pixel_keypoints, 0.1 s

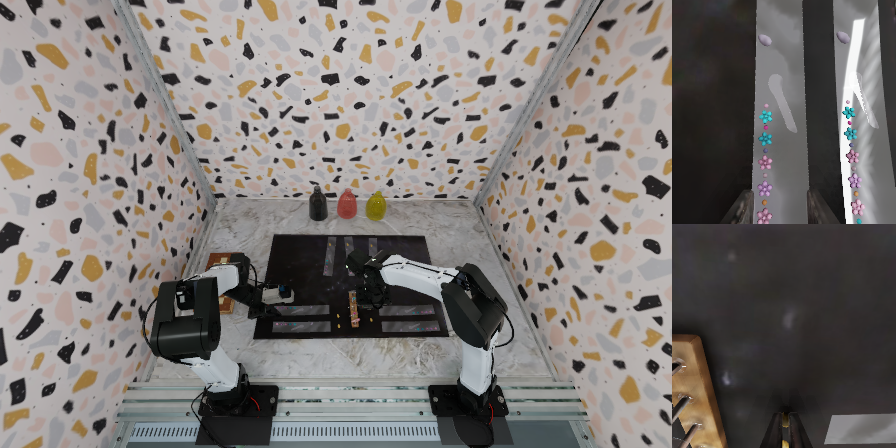R 111 264 898, -1 65 76, 100 -4 5, 6. L -185 272 888, 56 53 63, 4 74 -67, 31. Camera 878, 1 -65 -76

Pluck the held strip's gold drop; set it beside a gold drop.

R538596500531622500537622500 L414605500442635506443617497
